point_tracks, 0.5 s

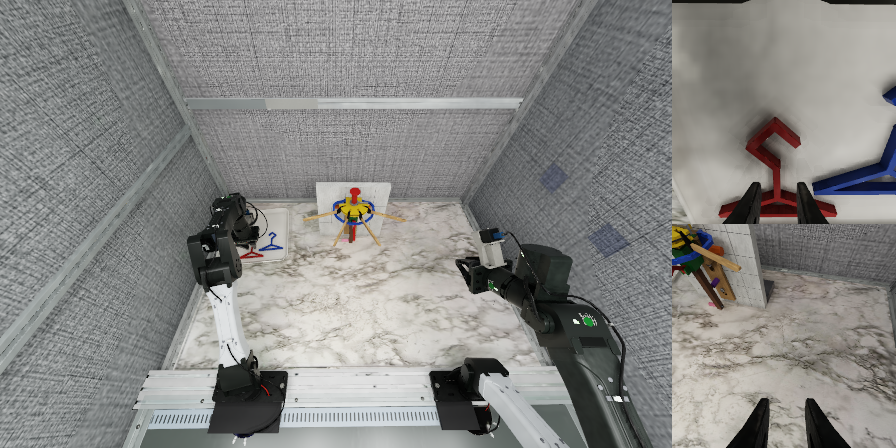R 338 100 595, -20 -24 95, 97 -18 16, 27. L -347 92 926, 0 64 77, 99 -9 7, 27. Camera 796, 0 -64 -77
0: (505.9, 284.5, 0.481)
1: (456.4, 264.0, 0.592)
2: (472.1, 260.2, 0.599)
10: (241.6, 228.3, 0.834)
11: (257.0, 245.9, 0.928)
12: (245.3, 247.0, 0.925)

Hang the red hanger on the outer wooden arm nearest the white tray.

0: (506.0, 284.6, 0.481)
1: (456.6, 264.0, 0.592)
2: (472.1, 260.3, 0.599)
10: (242.5, 230.1, 0.839)
11: (257.6, 247.6, 0.933)
12: (246.2, 248.7, 0.930)
